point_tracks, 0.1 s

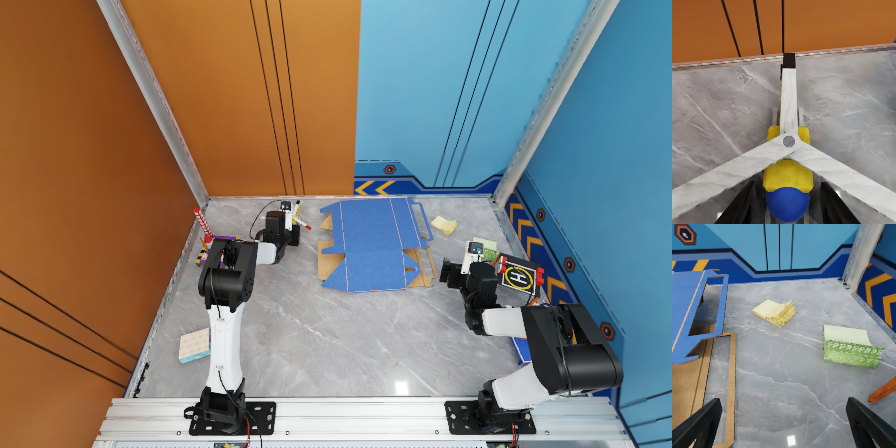R 379 116 936, 15 -45 88, 99 10 -12, 93. L -160 14 1119, 15 -27 95, 98 12 -12, 47. Camera 875, -1 -65 -76
0: (471.0, 287.8, 0.830)
1: (442.5, 260.6, 0.943)
2: (481.6, 264.9, 0.929)
10: (280.8, 238.6, 1.005)
11: (300.4, 229.2, 1.115)
12: (282.5, 226.8, 1.123)

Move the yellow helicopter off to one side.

0: (471.0, 287.8, 0.830)
1: (442.5, 260.5, 0.943)
2: (481.7, 264.8, 0.929)
10: (280.8, 237.0, 1.003)
11: (300.5, 227.2, 1.113)
12: (282.7, 224.9, 1.121)
